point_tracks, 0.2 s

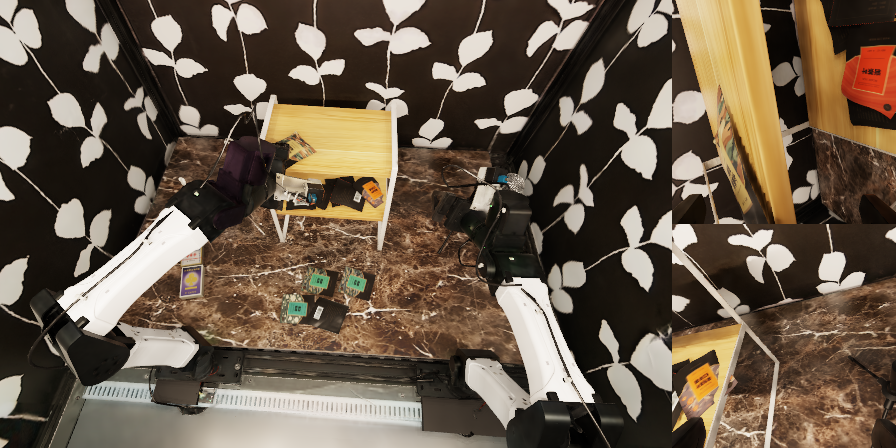R 267 -54 777, -18 -54 82, 93 19 33, 94. L -117 -117 727, 23 -42 88, -18 87 46, 86. Camera 890, 1 -52 -85
0: (481.4, 229.5, 0.678)
1: (432.5, 194.7, 0.758)
2: (473.5, 205.4, 0.795)
10: (256.4, 187.6, 0.622)
11: (278.3, 191.8, 0.752)
12: (283.6, 144.9, 0.703)

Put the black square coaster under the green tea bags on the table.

0: (481.4, 229.5, 0.678)
1: (432.5, 194.7, 0.758)
2: (473.5, 205.3, 0.795)
10: (258.5, 183.9, 0.623)
11: (282.0, 188.1, 0.753)
12: (287.5, 140.9, 0.701)
